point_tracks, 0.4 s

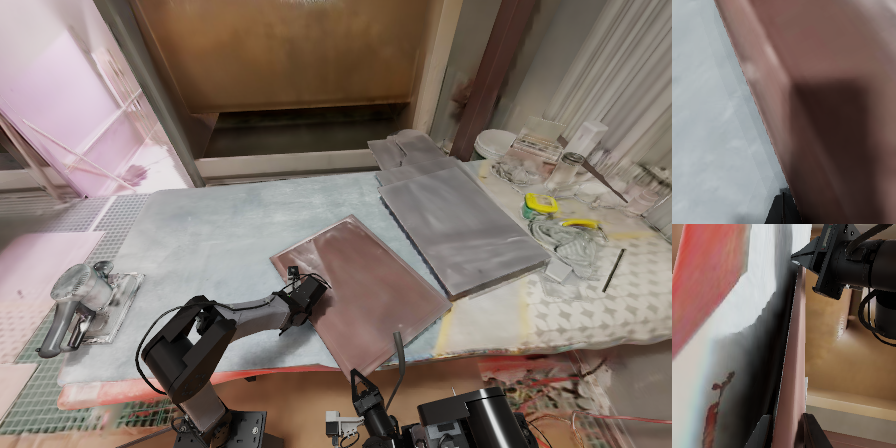R 49 390 695, -41 -56 72, -16 -73 -66, 19. L -140 246 867, -23 10 97, 97 -2 23, 0. Camera 825, -2 -66 -75
0: (380.2, 427.8, 0.609)
1: (356.1, 378.9, 0.708)
2: (354.5, 373.5, 0.682)
10: (295.2, 308.8, 0.751)
11: (295.2, 300.8, 0.870)
12: (288.8, 301.3, 0.865)

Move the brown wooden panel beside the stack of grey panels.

0: (386.3, 435.8, 0.595)
1: (357.4, 385.8, 0.688)
2: (356.6, 381.3, 0.665)
10: (309.0, 304.6, 0.752)
11: (312.0, 294.7, 0.873)
12: (305.7, 295.0, 0.871)
